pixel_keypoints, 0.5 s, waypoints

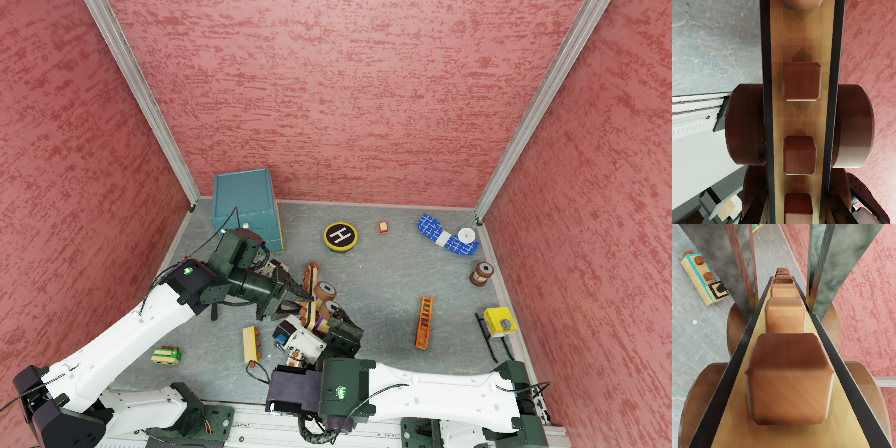R -9 213 623, -2 -33 94, 49 -83 -28, 75. L -67 171 646, 85 39 36, 49 -83 -27, 31. Camera 896, 1 -64 -77

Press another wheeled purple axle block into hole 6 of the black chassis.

R493720498487666490500637508 L416593500472613506467624493
